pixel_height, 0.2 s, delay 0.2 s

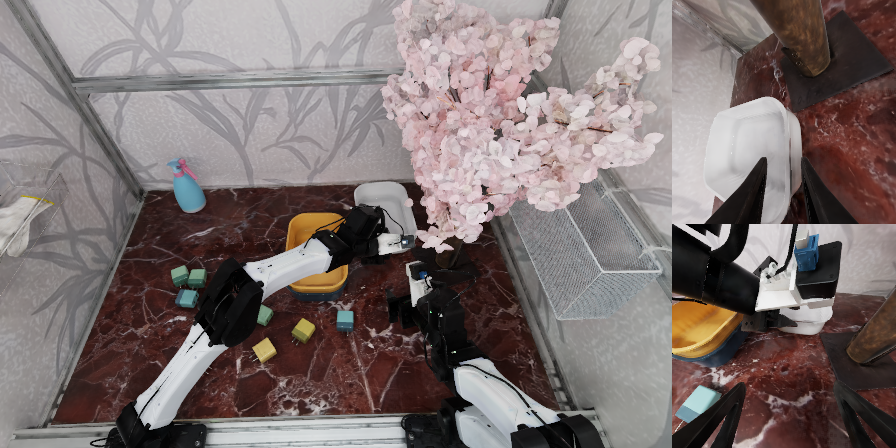R 153 762 417, -24 43 87, 96 -2 28, 93. L 124 788 568, 61 62 49, 7 57 -82, 34. Camera 873, -1 78 63, 100 2 0

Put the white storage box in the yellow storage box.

R407289110 L394247050500500500501
